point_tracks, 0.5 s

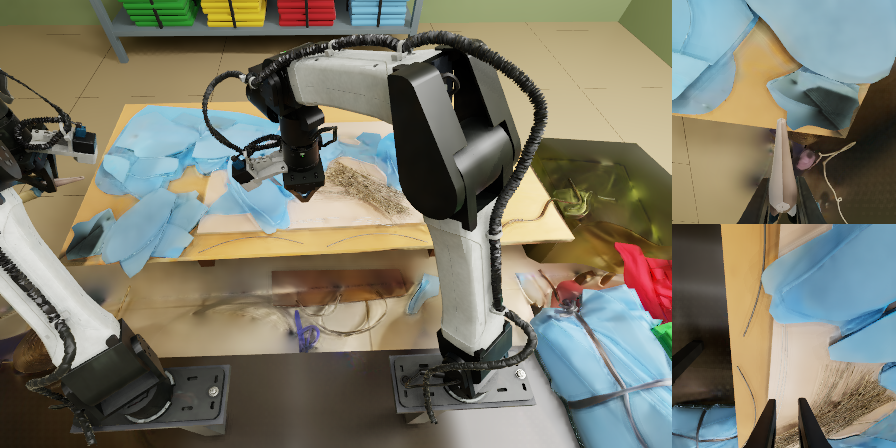R -60 -57 644, -4 56 83, -18 -82 55, 16. L -515 -75 622, -1 59 80, 25 78 -57, 19. Camera 586, 2 -59 -81
0: (300.3, 145.3, 0.545)
1: (304.8, 201.0, 0.634)
2: (302.3, 186.4, 0.654)
10: (-1.3, 128.0, 0.526)
11: (47.7, 190.3, 0.611)
12: (52.5, 174.9, 0.633)

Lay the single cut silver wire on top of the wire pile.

0: (244.4, 157.6, 0.541)
1: (258.6, 213.7, 0.627)
2: (256.4, 199.0, 0.648)
10: (-1.2, 128.1, 0.526)
11: (48.9, 186.5, 0.617)
12: (51.4, 178.6, 0.628)
